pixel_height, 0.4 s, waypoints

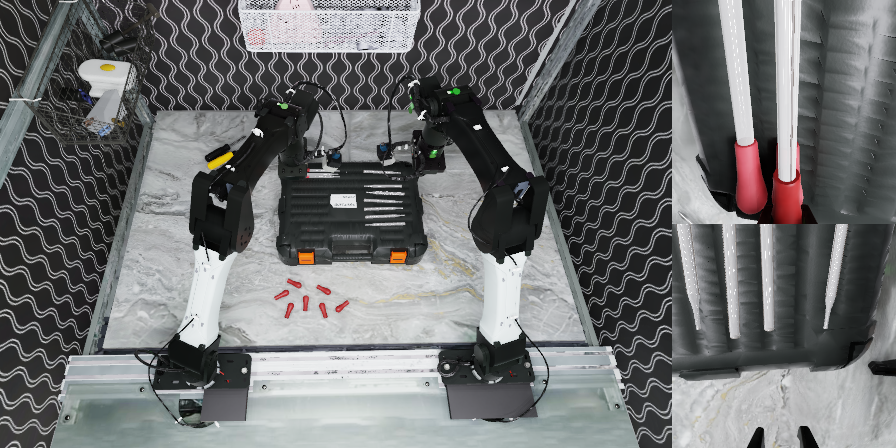R 215 793 585, -2 99 11, -1 -11 99, 17. L -90 843 608, -1 98 17, 1 17 -98, 10. Camera 944, 1 88 48, 100 -2 0

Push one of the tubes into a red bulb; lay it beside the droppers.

R420170150500500500499 L295178093492501500490
